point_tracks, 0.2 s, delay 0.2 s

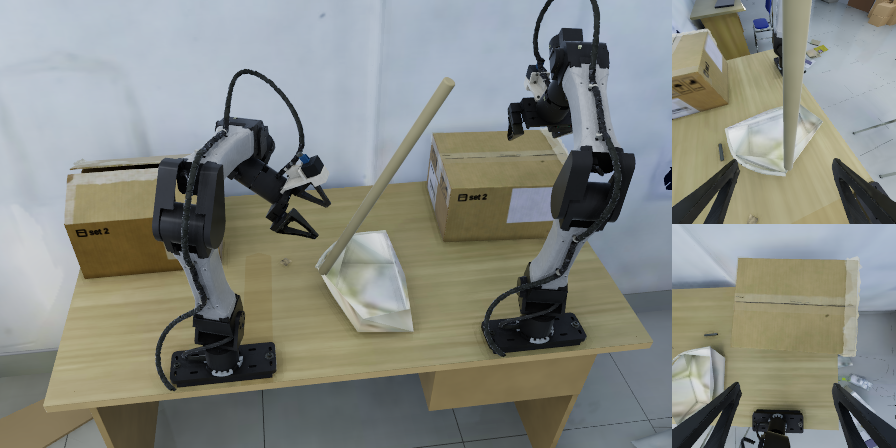R 407 -185 1246, -7 38 92, 99 -6 10, 93. L -35 -13 1176, 81 55 22, -24 65 -72, 93. Camera 974, 0 -77 -64
0: (557.1, 100.9, 1.135)
1: (506.9, 135.5, 1.240)
2: (559.5, 132.9, 1.251)
10: (266.9, 182.9, 1.150)
11: (310.3, 236.8, 1.135)
12: (325.7, 199.5, 1.217)

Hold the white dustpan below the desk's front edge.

10: (267.2, 182.1, 1.146)
11: (311.9, 234.7, 1.126)
12: (327.8, 197.9, 1.208)
